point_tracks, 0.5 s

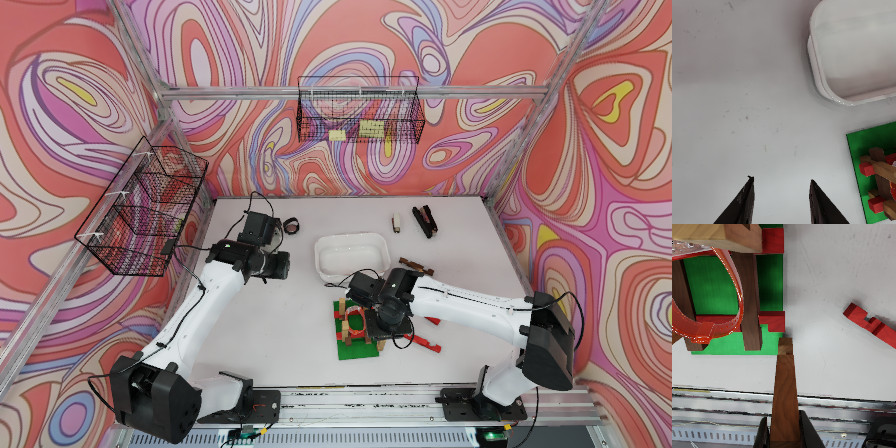R 124 283 756, 0 64 77, 100 -7 5, 15. L -150 115 789, 17 22 96, 98 4 -18, 33. Camera 885, 0 -64 -77
0: (390.8, 315.3, 0.664)
1: (377.5, 334.8, 0.755)
2: (391.1, 333.6, 0.757)
10: (261.4, 262.7, 0.674)
11: (289.4, 267.6, 0.784)
12: (270.6, 266.3, 0.794)

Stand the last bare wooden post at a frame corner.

0: (384.6, 310.3, 0.674)
1: (375.0, 329.6, 0.766)
2: (382.6, 328.8, 0.767)
10: (261.3, 262.7, 0.674)
11: (289.4, 267.6, 0.784)
12: (270.5, 266.3, 0.794)
